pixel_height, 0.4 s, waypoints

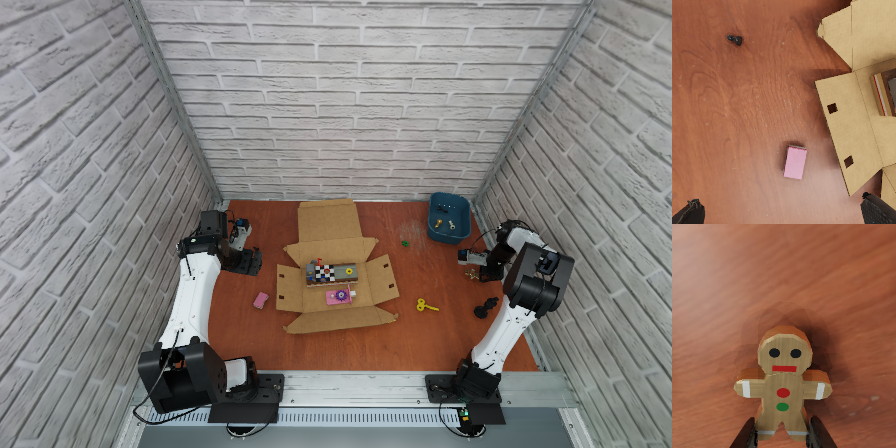R 540 875 473, 0 100 -2, 40 2 92, 31. L -263 699 418, 7 91 41, 98 0 -17, 85. Camera 901, 1 78 63, 100 -1 0

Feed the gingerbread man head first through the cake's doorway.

R477273051502532498495 L245263202500500500499
